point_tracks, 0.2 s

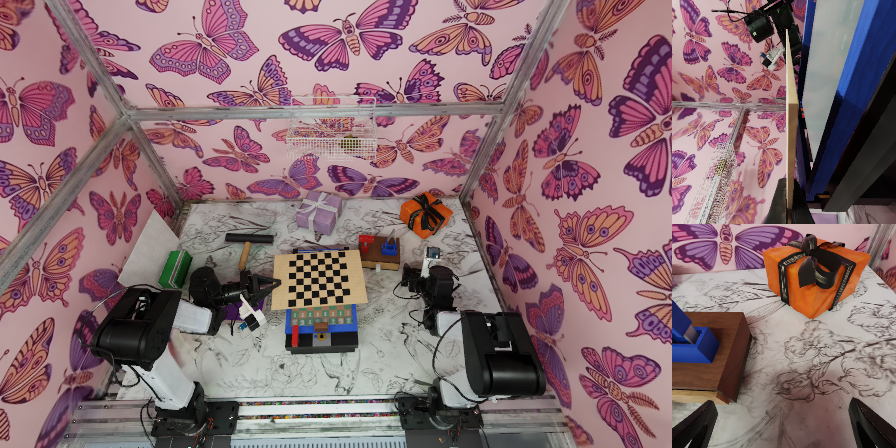R 268 137 929, 4 -41 91, 100 5 -2, 92. L -166 167 826, 97 -18 17, -1 66 75, 2. Camera 888, -1 -63 -78
0: (430.8, 291.0, 0.819)
1: (403.2, 266.4, 0.930)
2: (439.0, 268.5, 0.928)
10: (232.5, 293.2, 0.805)
11: (277.2, 285.8, 0.834)
12: (276.0, 281.7, 0.817)

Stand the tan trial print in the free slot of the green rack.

10: (218.1, 296.8, 0.770)
11: (264.1, 283.3, 0.810)
12: (262.6, 278.5, 0.798)
